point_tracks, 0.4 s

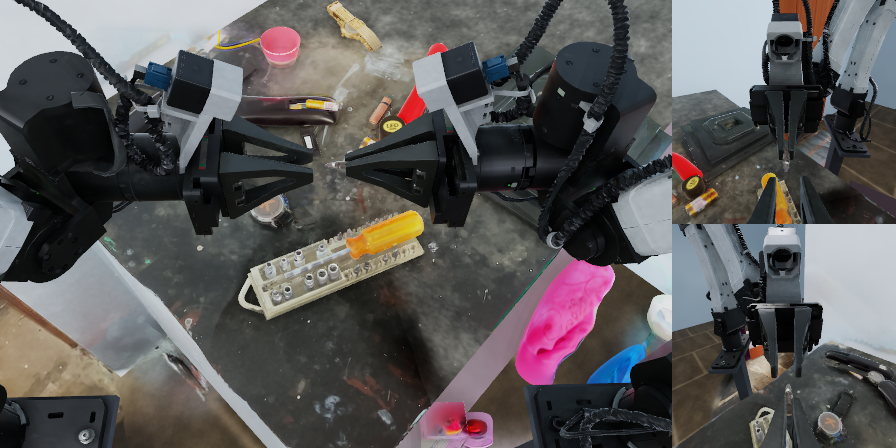R 20 -52 468, -100 4 0, -4 -84 54, 4. L -32 -50 463, 100 -2 7, 5 85 -52, 18. Camera 569, 2 -50 -87
0: (497.0, 158.8, 0.468)
1: (359.9, 175.6, 0.461)
2: (358.3, 153.5, 0.474)
10: (156.6, 167.3, 0.455)
11: (299.2, 183.1, 0.453)
12: (298.5, 148.4, 0.473)

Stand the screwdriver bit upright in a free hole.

0: (499.7, 159.0, 0.464)
1: (361.3, 170.5, 0.456)
2: (360.1, 151.8, 0.466)
10: (158.0, 169.0, 0.455)
11: (300.9, 181.5, 0.453)
12: (299.3, 145.5, 0.472)
